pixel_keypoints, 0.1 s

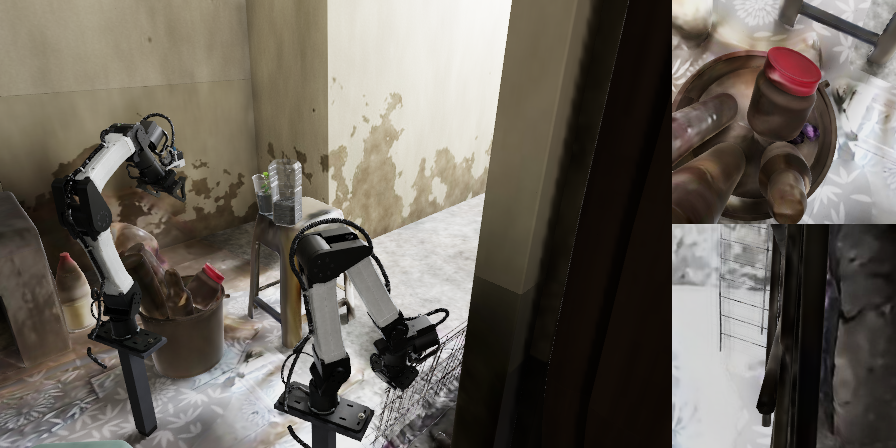R 143 399 1111, 7 71 70, 71 46 -54, 16. L -502 -85 1342, 19 61 77, 92 17 -36, 94. Camera 1107, 0 -92 -39

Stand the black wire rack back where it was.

R559709504555739500561746508 L315416500
